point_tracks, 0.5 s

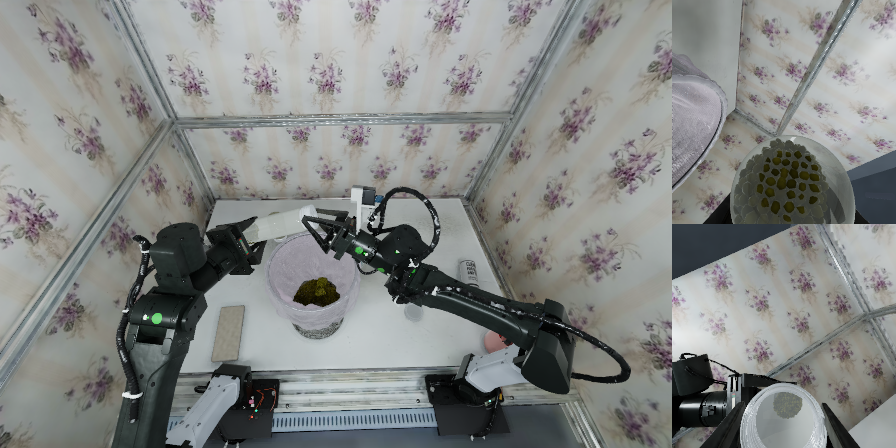R -47 -14 557, -87 -50 -4, 15 -33 93, 49. L -172 14 592, 41 -48 78, -33 -87 -37, 49. Camera 878, 0 -64 -77
0: (363.5, 246.3, 0.562)
1: (308.7, 222.8, 0.525)
2: (316.4, 212.4, 0.590)
10: (215.0, 263.1, 0.499)
11: (249.5, 216.4, 0.580)
12: (263.2, 243.7, 0.605)

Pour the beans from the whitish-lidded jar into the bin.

0: (362.8, 234.4, 0.592)
1: (311.6, 228.4, 0.531)
2: (311.9, 209.9, 0.567)
10: (206.3, 252.8, 0.486)
11: (252.2, 222.0, 0.582)
12: (260.2, 244.3, 0.588)
